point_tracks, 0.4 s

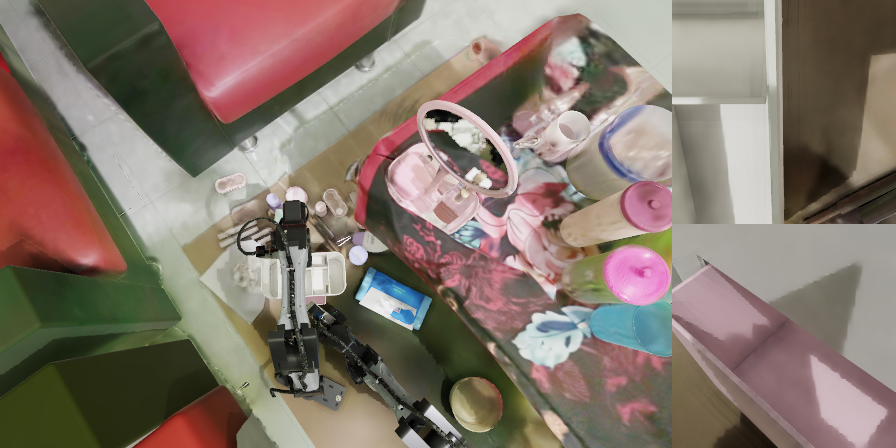R -69 253 1148, -64 -47 62, 70 -69 20, 0. L -99 86 1108, 0 24 97, -6 -97 24, 2. Camera 1222, 0 -22 -97
0: (338.8, 335.6, 1.074)
1: (310.4, 312.1, 1.146)
2: (315.2, 307.1, 1.150)
10: (297.4, 246.7, 0.991)
11: (301.1, 250.3, 1.111)
12: (301.4, 258.1, 1.105)

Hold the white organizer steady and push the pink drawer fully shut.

0: (336.7, 329.5, 1.080)
1: (309.9, 303.5, 1.150)
2: (315.1, 299.0, 1.154)
10: (297.3, 246.6, 0.990)
11: (301.2, 249.9, 1.110)
12: (301.5, 256.9, 1.105)
